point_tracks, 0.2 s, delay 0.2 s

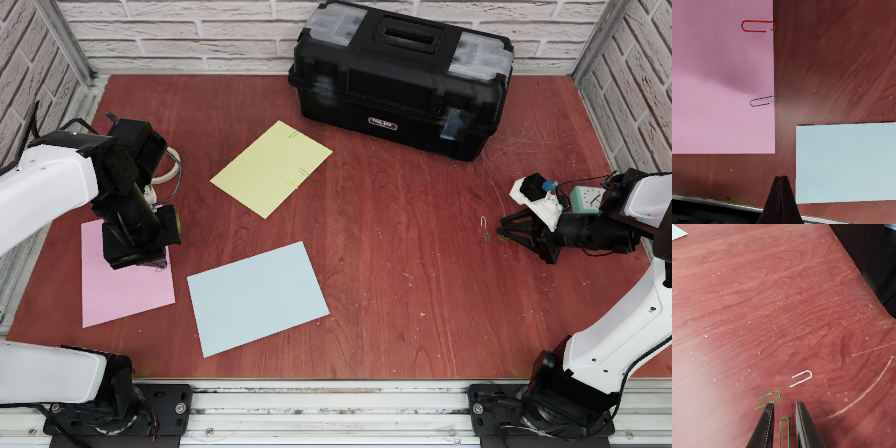R 303 5 791, -70 -5 71, 50 -75 44, 18. L -274 57 700, 1 54 84, 95 -27 16, 0. Camera 707, 0 -53 -85
0: (580.9, 230.8, 0.705)
1: (503.4, 234.9, 0.782)
2: (510.5, 218.8, 0.799)
10: (130.8, 218.3, 0.599)
11: (167.7, 258.6, 0.701)
12: (154.8, 262.1, 0.698)

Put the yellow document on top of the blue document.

0: (554.4, 209.3, 0.720)
1: (480.7, 212.8, 0.797)
2: (488.6, 198.7, 0.813)
10: (131.1, 218.5, 0.599)
11: (167.8, 259.0, 0.702)
12: (154.9, 262.5, 0.699)
